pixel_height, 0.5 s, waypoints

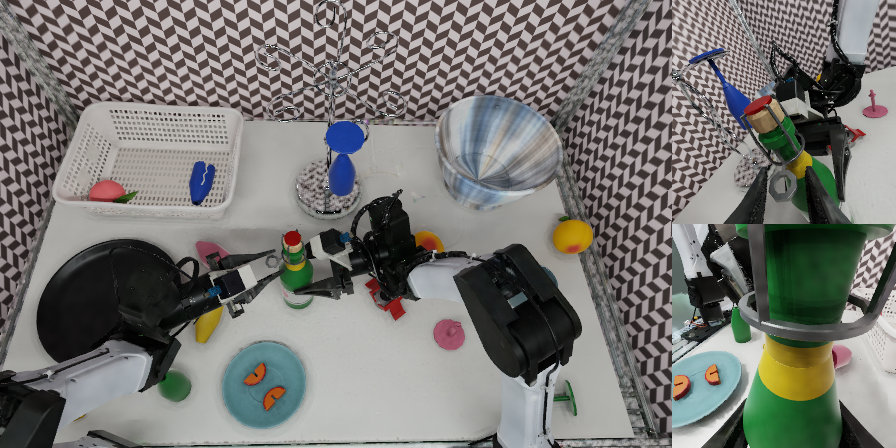R -41 748 320, -97 14 -20, -21 -4 98, 61. L -79 667 301, 88 1 47, 42 43 -80, 32. Camera 851, 3 87 49, 100 -3 0

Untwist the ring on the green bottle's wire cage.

R298273103500499500460 L271265184615501561468
